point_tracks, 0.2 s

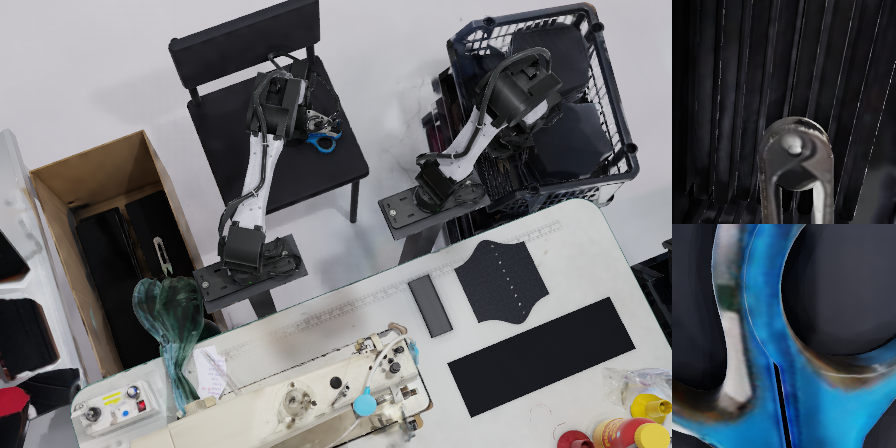R -90 -233 2151, 8 32 95, -15 94 -30, 32. L 377 -170 1942, -6 23 97, 94 -31 14, 21. Camera 2189, 0 -29 -96
0: (295.2, 113.0, 2.037)
1: (302.6, 124.5, 2.159)
2: (299.4, 142.7, 2.143)
10: (512.1, 133.5, 1.825)
11: (506.4, 148.3, 1.945)
12: (490.3, 153.6, 1.939)

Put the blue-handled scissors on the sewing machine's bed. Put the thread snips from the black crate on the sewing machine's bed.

0: (295.2, 108.7, 2.019)
1: (301.5, 126.2, 2.135)
2: (300.3, 133.3, 2.129)
10: (516.0, 126.8, 1.773)
11: (506.4, 141.8, 1.892)
12: (498.1, 144.0, 1.890)
